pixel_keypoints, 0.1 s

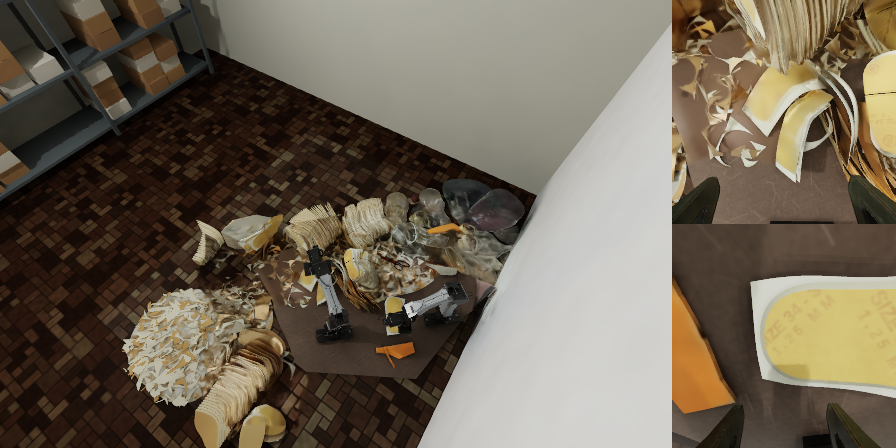R 366 566 1904, 2 55 84, 3 -84 55, 59. L -98 230 1830, -8 9 99, 99 -13 9, 92. Camera 1973, 0 -55 -83

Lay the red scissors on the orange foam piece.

R569630506567650508566633503 L482566500492562500471567500
